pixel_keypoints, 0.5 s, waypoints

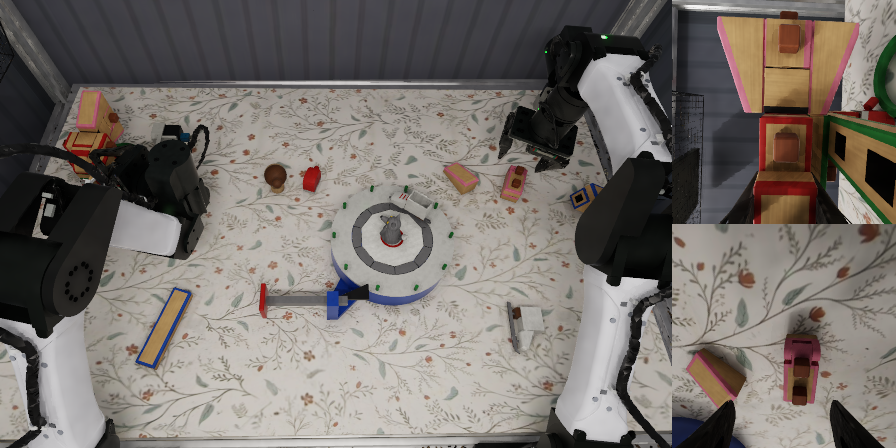R 332 -116 795, -7 41 91, 93 37 -9, 67. L -385 -103 726, -90 -37 22, 0 50 87, 31. Camera 709, 2 -49 -87

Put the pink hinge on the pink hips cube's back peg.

R720342498668394501712416495 L327445500270413482265401519
